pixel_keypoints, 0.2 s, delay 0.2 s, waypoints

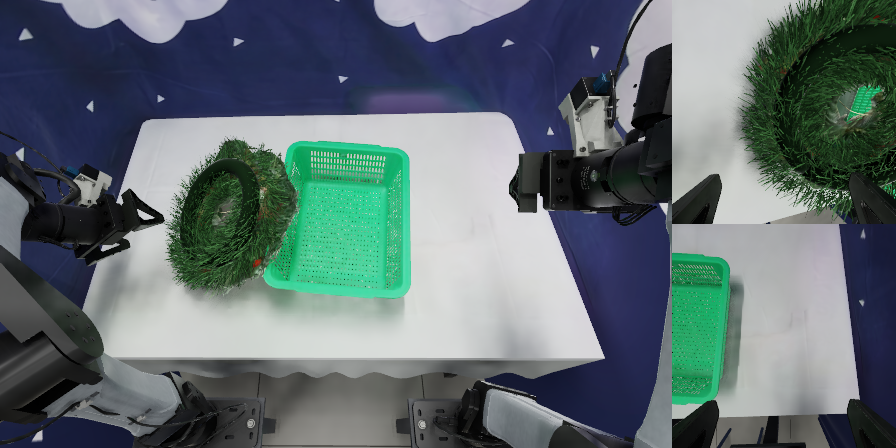R 282 -46 481, 2 0 100, 100 1 -2, 92. L -349 13 657, 41 10 91, 81 -50 -31, 92. Camera 727, 0 -49 -87

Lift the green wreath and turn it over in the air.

L243503523332489519291534518
